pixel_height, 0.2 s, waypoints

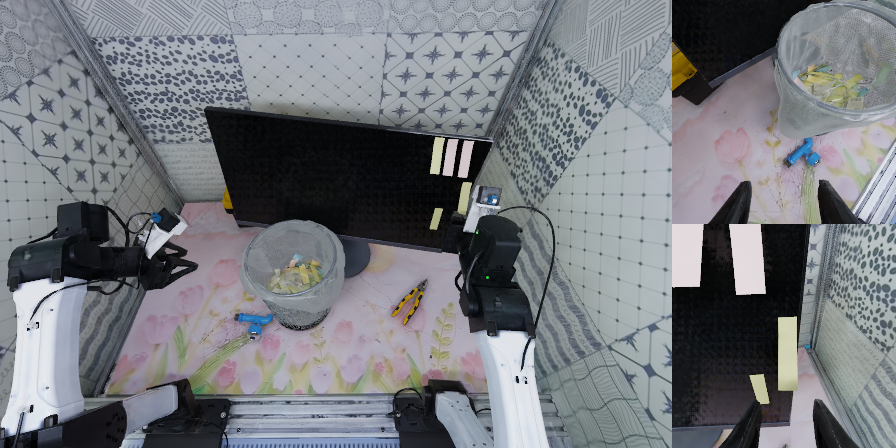R 270 492 415, 20 27 94, 98 0 -21, 36. L -335 545 349, 53 70 48, 68 0 -74, 45. Camera 888, -1 77 63, 100 2 0

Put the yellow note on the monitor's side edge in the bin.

R466218395500500500499 L186260344501501498501
